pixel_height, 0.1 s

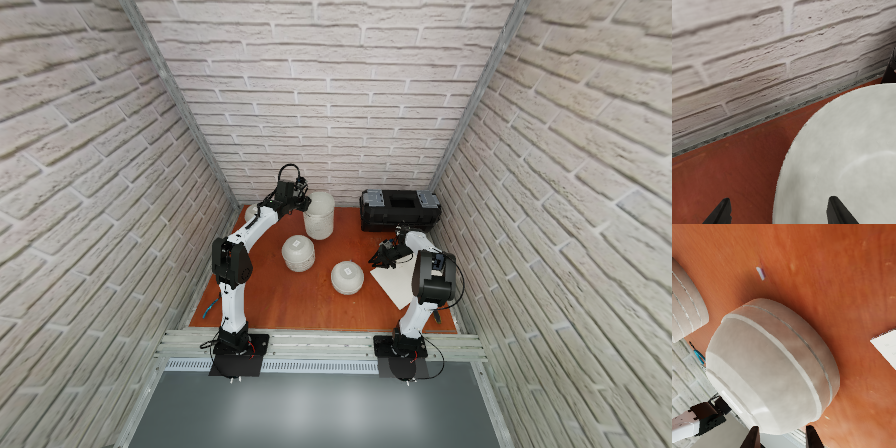R 176 782 420, -72 70 -3, 66 66 -36, 23. L -143 643 688, 35 54 77, 91 -1 -41, 50. Camera 877, 1 77 64, 100 -1 0

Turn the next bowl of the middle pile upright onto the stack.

R373263095500500500501 L301197293500504500540
